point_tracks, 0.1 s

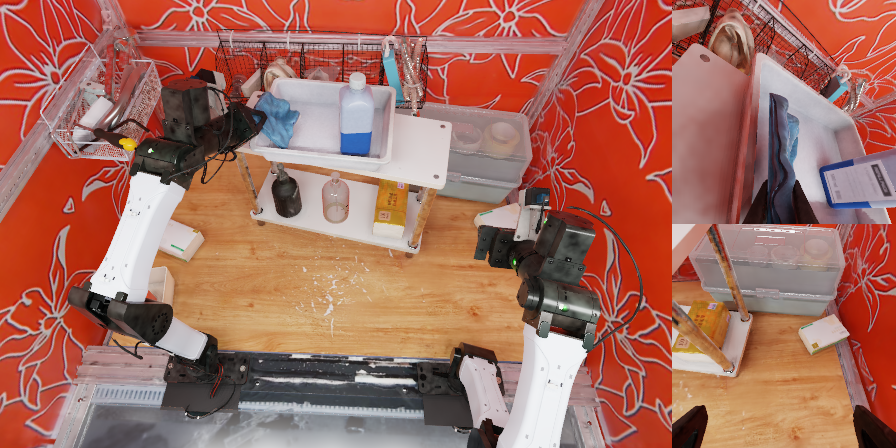R 331 18 696, 11 -37 92, 99 10 -8, 94. L -159 -218 742, 48 -47 74, 72 -27 -64, 14. Camera 932, 0 -55 -84
0: (531.4, 262.5, 0.585)
1: (476.9, 230.3, 0.700)
2: (537.6, 236.4, 0.692)
10: (216.4, 134.8, 0.653)
11: (263.5, 114.3, 0.731)
12: (253.9, 121.8, 0.753)

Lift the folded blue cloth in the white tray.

0: (531.4, 262.5, 0.585)
1: (477.0, 230.3, 0.700)
2: (537.5, 236.4, 0.692)
10: (202.7, 127.4, 0.629)
11: (254.1, 99.3, 0.690)
12: (252.0, 106.6, 0.707)
